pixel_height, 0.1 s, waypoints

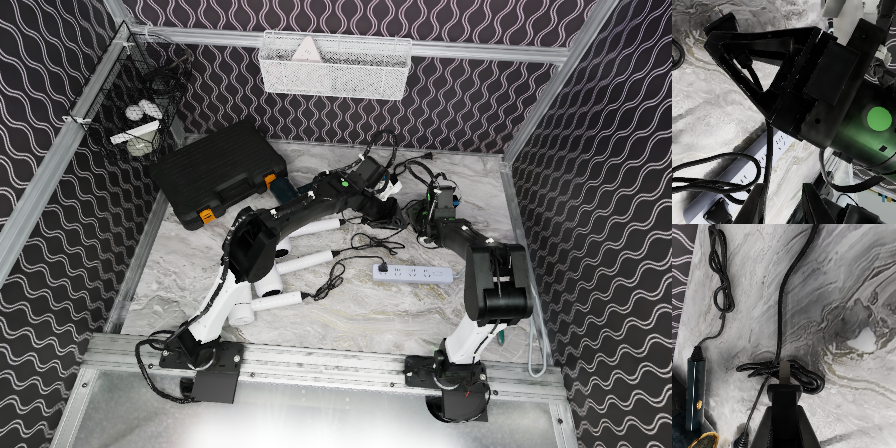R 235 912 573, -21 74 64, 47 65 -60, 13. L 180 841 496, 75 65 -12, 59 -74 -33, 26. Camera 988, 1 86 51, 100 -1 0

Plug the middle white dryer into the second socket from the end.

R411215078501499501487 L392223152500500500499
